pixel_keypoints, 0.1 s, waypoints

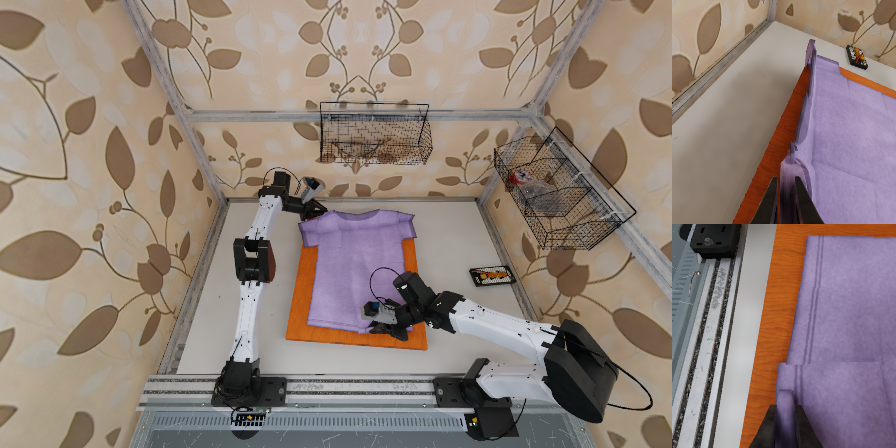R 107 300 794, -70 50 51, -2 -73 69, 12. L -43 -49 1026, 91 16 39, 24 55 -80, 11. Camera 913, -1 -63 -78

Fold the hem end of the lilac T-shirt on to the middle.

R572638501539664508537653498 L457473507489484510489480501
